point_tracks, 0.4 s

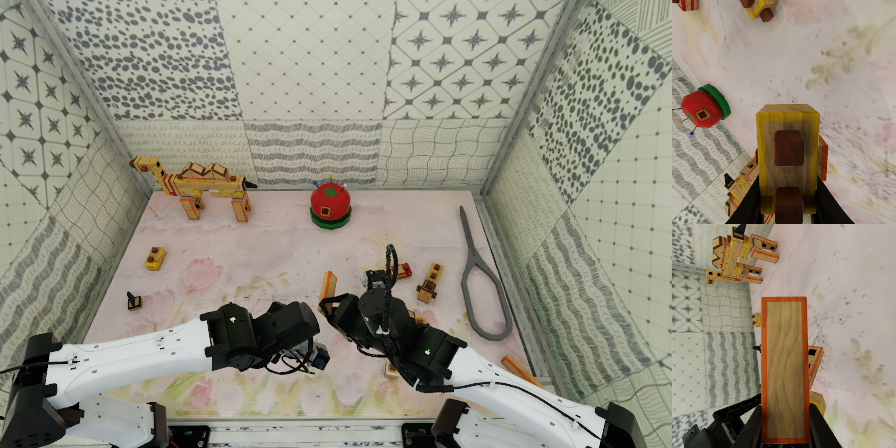R -15 173 717, -67 -15 73, 50 64 58, 31. L -106 208 742, 11 3 99, -50 87 3, 31. Camera 869, 0 -63 -77
0: (371.9, 329.2, 0.629)
1: (322.4, 301.5, 0.702)
2: (334.9, 313.9, 0.732)
10: (269.4, 337.8, 0.623)
11: (280.5, 331.6, 0.743)
12: (292.2, 311.1, 0.742)

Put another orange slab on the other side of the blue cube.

0: (365.0, 328.8, 0.626)
1: (320.5, 302.0, 0.707)
2: (325.2, 307.0, 0.719)
10: (267.5, 344.9, 0.611)
11: (280.0, 320.0, 0.731)
12: (285.9, 313.3, 0.727)
